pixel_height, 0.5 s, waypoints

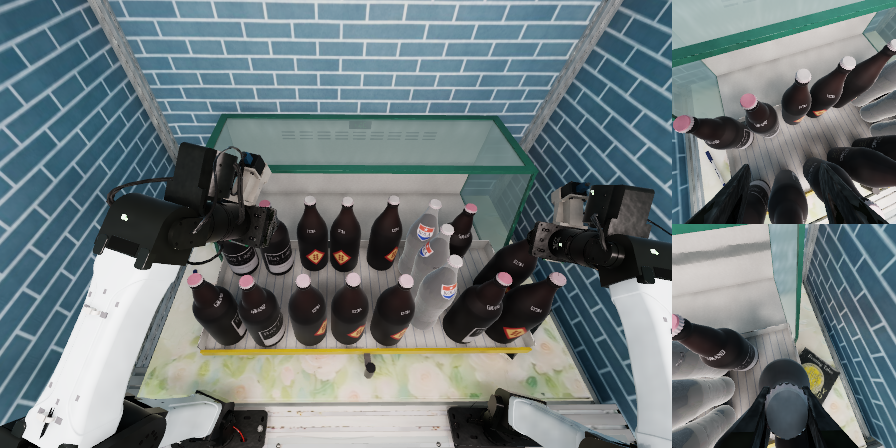R 438 473 367, 16 71 69, 97 -1 -22, 27. L -140 415 360, 23 72 66, 94 0 -33, 60. Camera 798, 1 76 65, 100 -1 0

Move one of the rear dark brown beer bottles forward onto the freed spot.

R540227337509500497473 L260220384500500500499
